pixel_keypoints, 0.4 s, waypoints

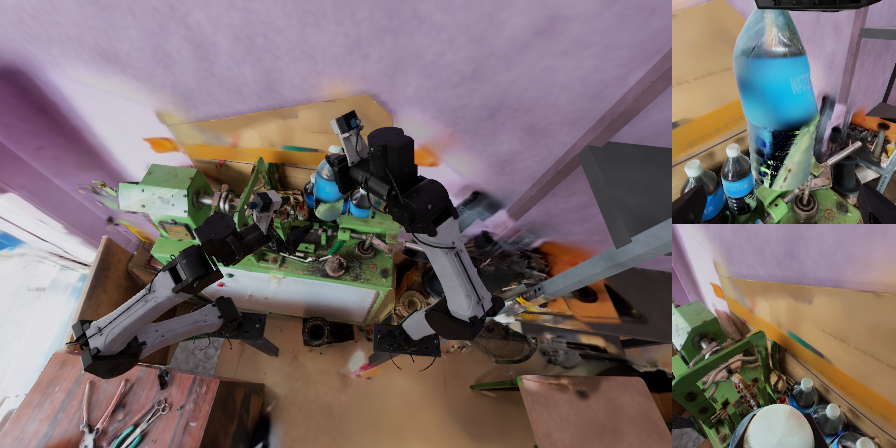R -3 -148 612, -59 -47 66, 79 -52 33, 26. L -92 -25 661, 78 -48 40, 62 68 -39, 95. Camera 1033, 2 -51 -86

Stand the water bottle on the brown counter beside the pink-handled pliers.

R536427490495398492503392478 L416521500475508500448460499
